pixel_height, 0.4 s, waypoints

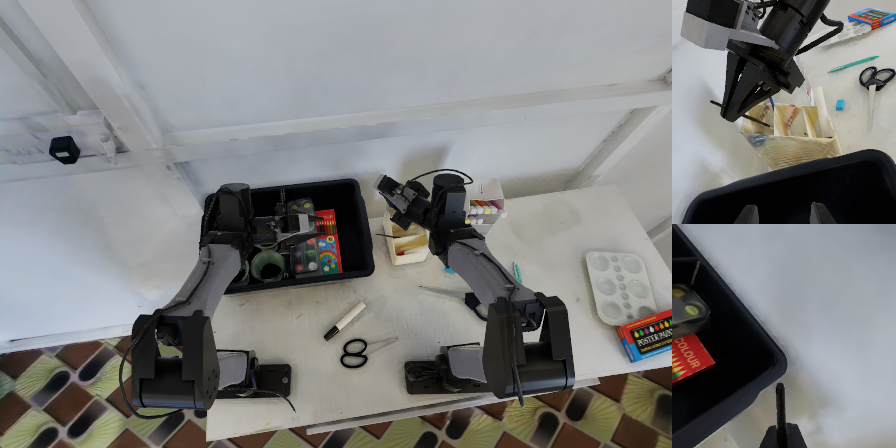R 103 710 478, -62 37 69, 55 -42 72, 5. L -49 686 375, 96 21 19, 10 39 -92, 29. Camera 900, -1 87 49, 100 2 0

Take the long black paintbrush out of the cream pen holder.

R390173275497501499495 L319227214500500500501
